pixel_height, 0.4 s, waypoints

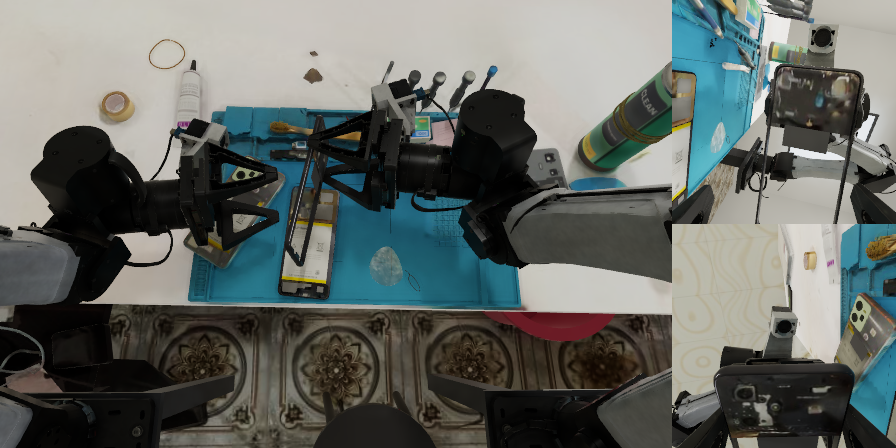R -15 453 216, -98 13 17, 12 99 -11, 74. L -81 463 172, 98 14 13, 11 -98 19, 94. Camera 587, 0 96 29, 100 0 0

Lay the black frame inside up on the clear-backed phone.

R323146165510499512486 L268172166518496488501
